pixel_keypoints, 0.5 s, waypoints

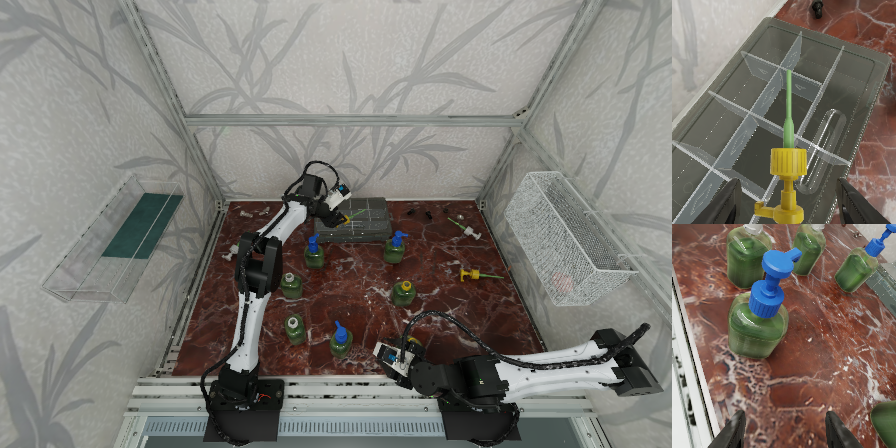R 124 327 714, -64 -8 76, 43 -86 27, 47. L 15 -35 1015, 63 12 77, 51 68 -52, 58. Camera 886, -1 -64 -77

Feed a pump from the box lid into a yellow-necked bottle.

R588722498543705499551671497 L487486547514505541503486542
